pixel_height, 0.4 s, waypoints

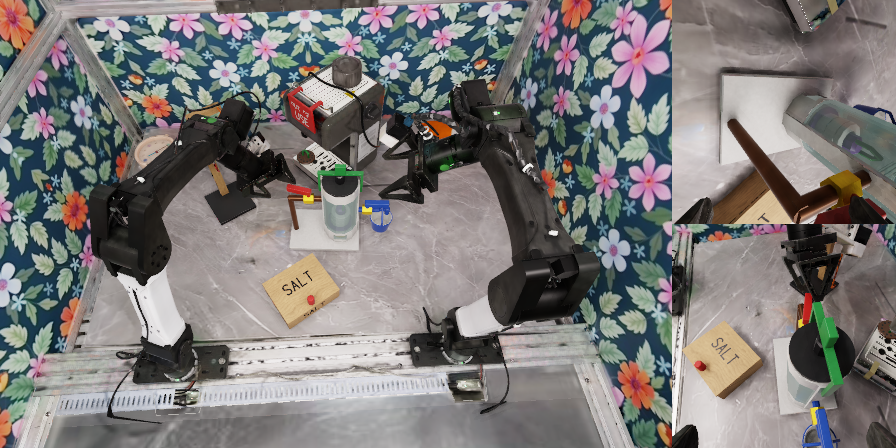R 94 560 459, -80 58 12, 14 0 99, 90. L -145 708 544, 52 85 9, 84 -53 11, 73. Camera 875, -1 85 53, 100 1 0

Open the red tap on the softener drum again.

R388174315500500500501 L274191164498500506501
